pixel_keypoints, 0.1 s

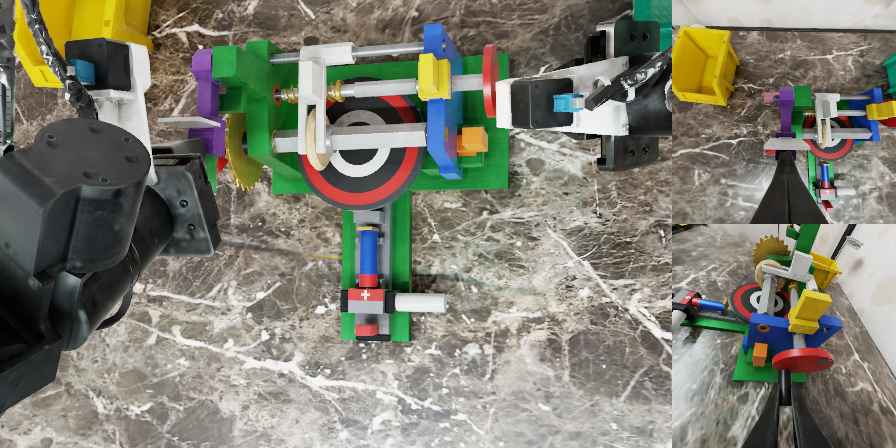R 153 -98 603, -67 -9 74, -6 -98 -17, 13. L -109 -51 576, 28 -52 81, 95 0 -32, 0. Camera 692, -32 -7 -95

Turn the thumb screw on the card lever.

R844283505694315503693277507 L282521511372398512350399511
